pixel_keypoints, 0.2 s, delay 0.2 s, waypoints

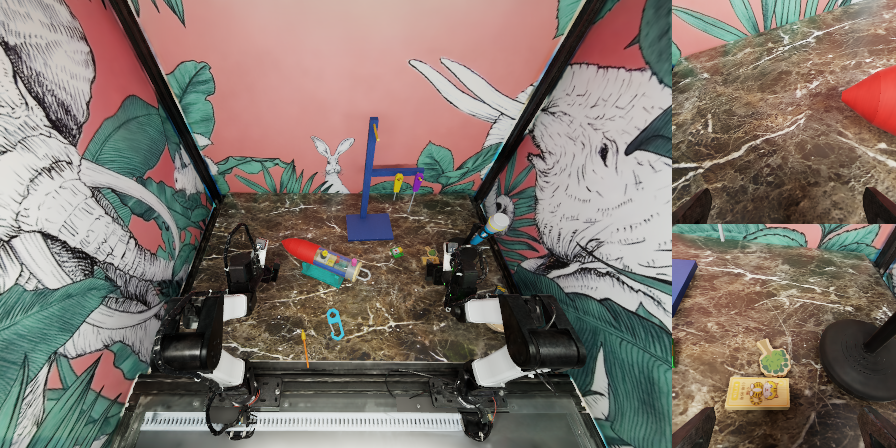R 369 131 943, 8 -41 91, 99 -4 -10, 93. L -253 117 942, 4 -40 92, 96 26 6, 93. Camera 886, 0 -62 -78

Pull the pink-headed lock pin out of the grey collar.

L415574476448563473421531481
